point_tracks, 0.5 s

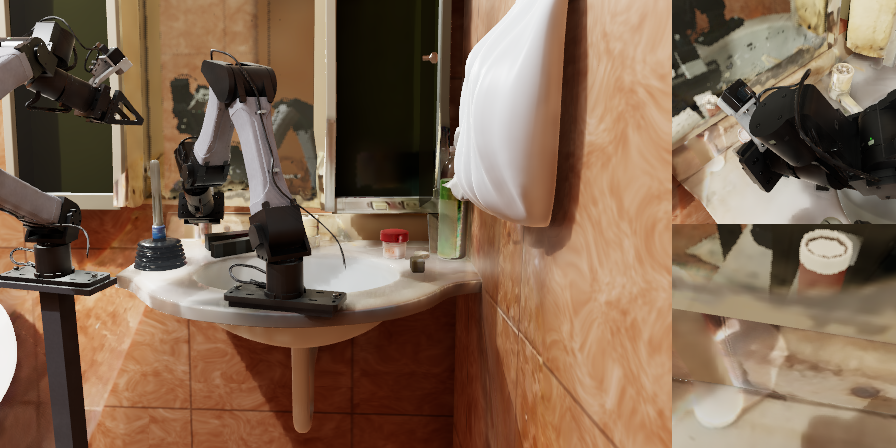R -315 -9 1414, -10 39 91, 99 -1 11, 36. L -416 -212 1184, 66 30 69, 68 16 -72, 59. Camera 331, 0 -98 -20
0: (199.9, 199.0, 1.304)
1: (193.5, 220.5, 1.411)
2: (217.2, 220.3, 1.417)
10: (72.5, 92.1, 1.101)
11: (138.7, 119.6, 1.155)
12: (122.1, 118.5, 1.212)

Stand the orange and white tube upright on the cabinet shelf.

0: (199.8, 199.1, 1.304)
1: (197.9, 220.6, 1.412)
2: (212.5, 220.5, 1.416)
10: (72.5, 92.1, 1.101)
11: (138.8, 119.5, 1.155)
12: (122.0, 118.4, 1.213)
